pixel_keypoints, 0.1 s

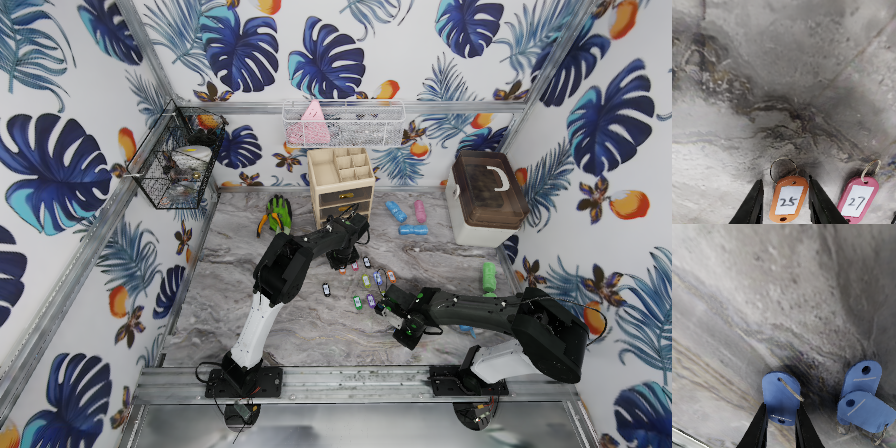R 211 342 849, 0 62 79, 61 -63 49, 20. L 16 144 999, -5 50 87, 92 -32 23, 33. Camera 892, 0 -62 -79

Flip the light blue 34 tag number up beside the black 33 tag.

R579648496568674498572662493 L507532474510550476500557479
